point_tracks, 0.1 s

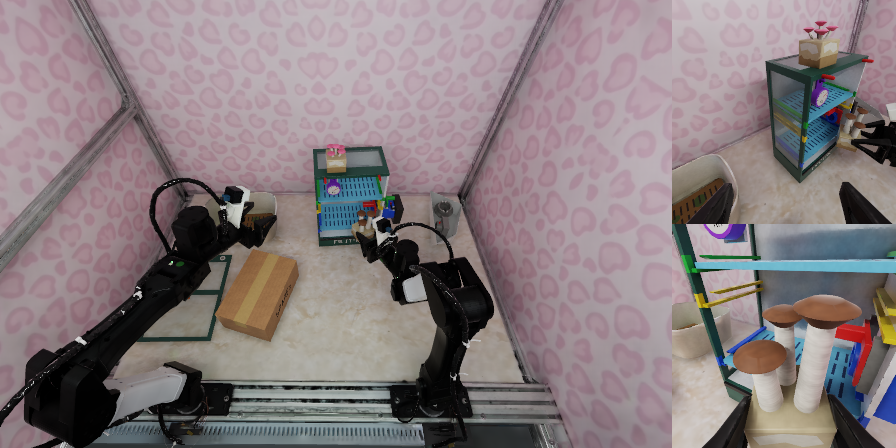R 97 25 941, -53 -62 59, 85 -40 34, 54. L -193 -29 768, 57 -50 65, 81 45 -37, 77. Camera 880, 0 -64 -77
0: (390.6, 257.7, 0.871)
1: (356.9, 236.6, 0.929)
2: (375.9, 227.1, 0.954)
10: (222.9, 237.3, 0.690)
11: (274.9, 221.1, 0.751)
12: (247.7, 204.7, 0.786)

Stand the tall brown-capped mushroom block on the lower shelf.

0: (388.9, 256.4, 0.876)
1: (361.1, 232.9, 0.943)
2: (369.7, 228.9, 0.954)
10: (223.0, 237.3, 0.690)
11: (275.0, 221.2, 0.751)
12: (247.5, 204.7, 0.786)
